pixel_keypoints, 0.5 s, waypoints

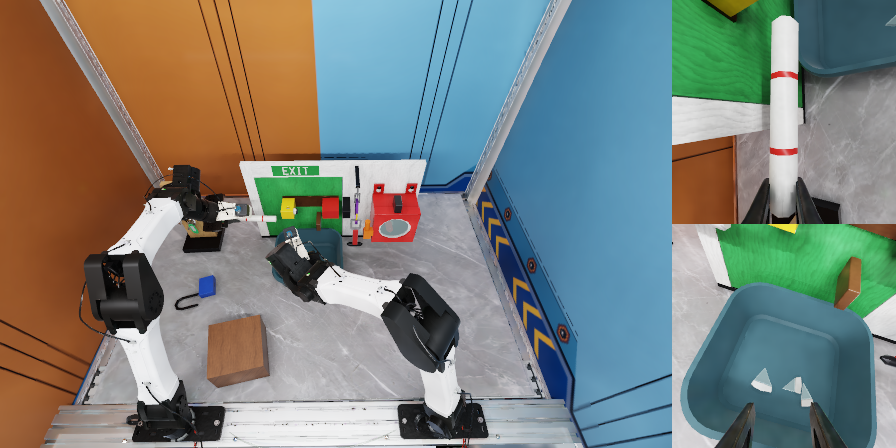R -92 102 901, -10 -18 98, 95 -31 4, 40. L -297 -19 954, 47 14 87, -2 99 -15, 18. Camera 888, -1 -64 -77

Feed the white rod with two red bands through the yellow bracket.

R465572496454535480473538490 L366474490400487493400476489
